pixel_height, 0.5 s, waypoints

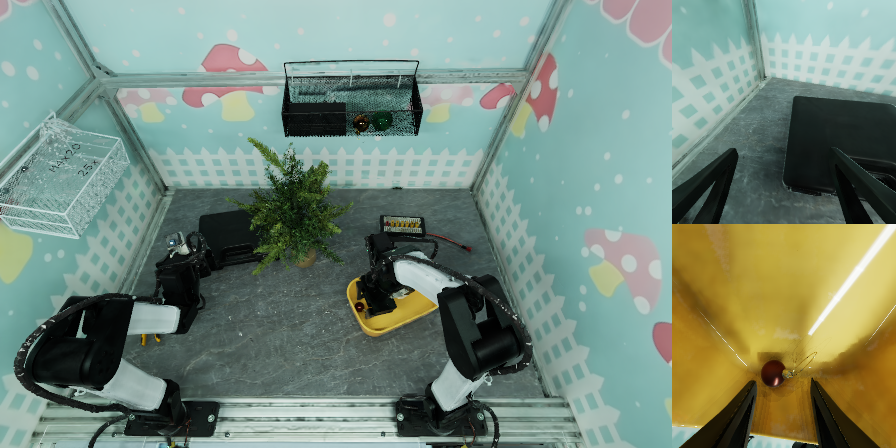R 79 830 382, -33 94 -1, 33 10 -94, 51. L -411 762 511, -33 27 90, 94 0 34, 91. Camera 873, 0 78 63, 100 0 0

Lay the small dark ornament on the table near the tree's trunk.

R361306026503500500502 L188252111
